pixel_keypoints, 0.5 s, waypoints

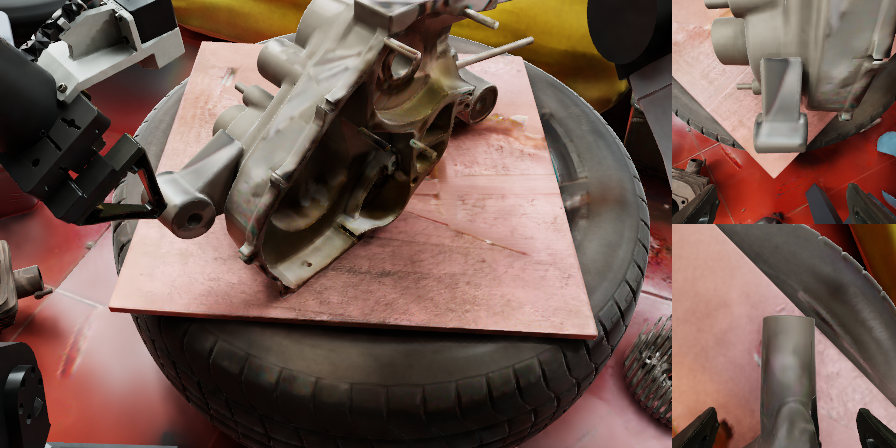R 84 -232 759, -29 40 87, 74 -48 47, 93. L -160 -38 467, 35 35 87, 67 55 -50, 87. Camera 694, 2 -68 -74

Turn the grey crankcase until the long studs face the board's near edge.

R602139548530262544590217538 L193337583346504572279402560
